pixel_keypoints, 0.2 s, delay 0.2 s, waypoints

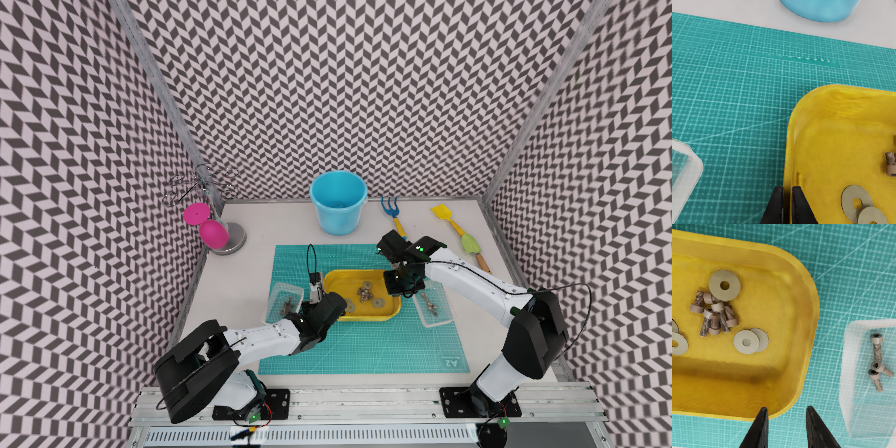R 184 198 818, -1 53 85, 99 -13 10, 26. L -40 229 868, 6 -22 97, 98 -15 -9, 7. Camera 882, -2 -63 -78

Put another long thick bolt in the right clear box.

R546578500532598507550600495 L483639500491607500484608499
